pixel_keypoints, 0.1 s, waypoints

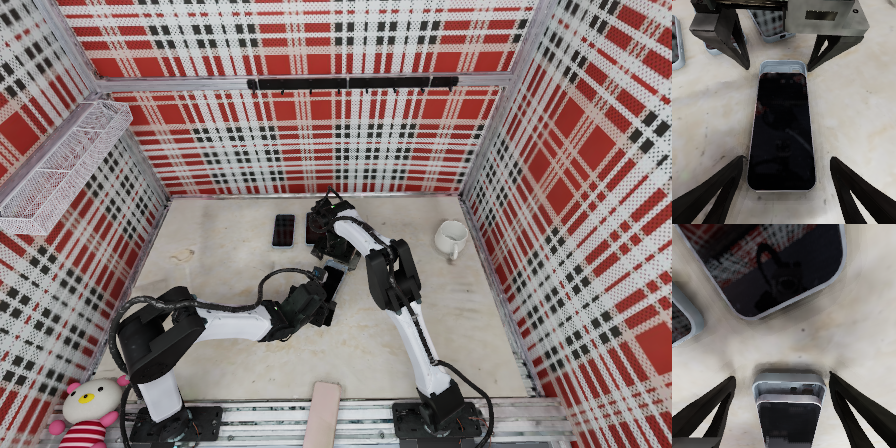R -1 125 1019, -2 61 79, 92 32 -23, 96. L -51 220 920, 31 -5 95, 91 30 -28, 90. Camera 881, 0 -64 -77

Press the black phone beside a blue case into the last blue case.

R501529504484551504519572500 L465636508497627509466607506
